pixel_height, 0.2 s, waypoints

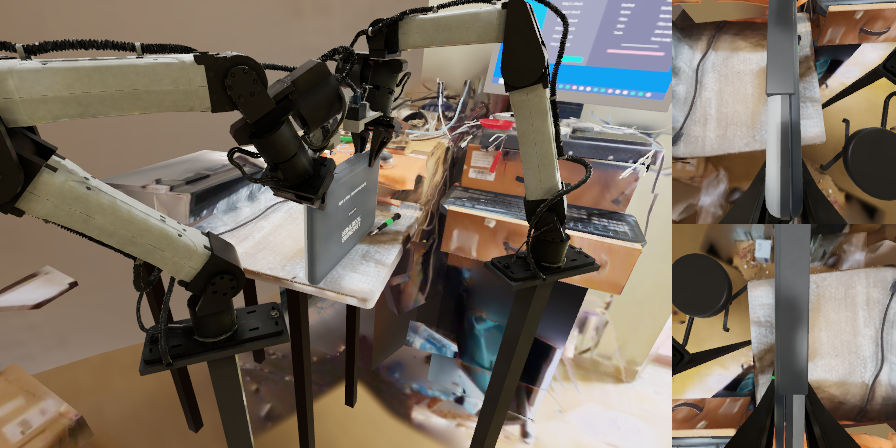R 59 240 718, -22 91 -35, -88 -3 47, 25. L -36 252 544, 27 81 53, 88 2 -48, 25. Camera 421, 0 48 88, 100 0 0

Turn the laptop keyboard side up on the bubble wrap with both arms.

R376162173506504484497 L302215152493503512497
